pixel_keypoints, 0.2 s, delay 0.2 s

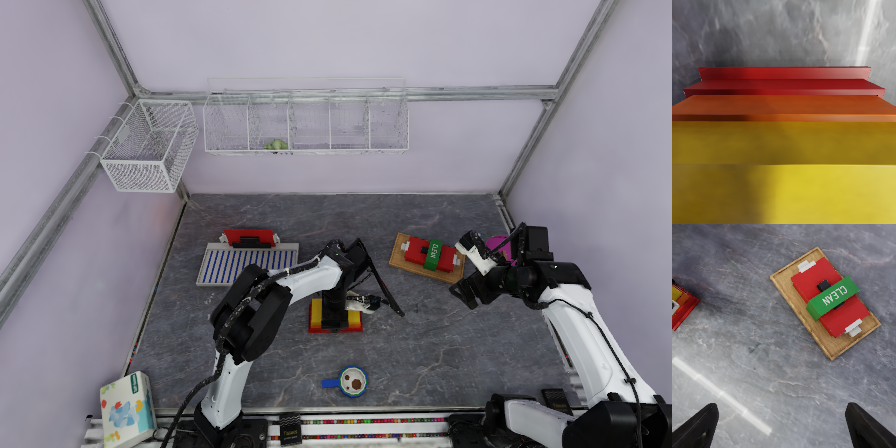R 314 134 811, -34 16 93, 81 -45 37, 91. L -4 249 929, -2 64 77, 1 77 -64, 78. Camera 894, 1 -64 -77

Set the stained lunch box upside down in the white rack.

R671583500614603498646565502 L499603494499657498498612491
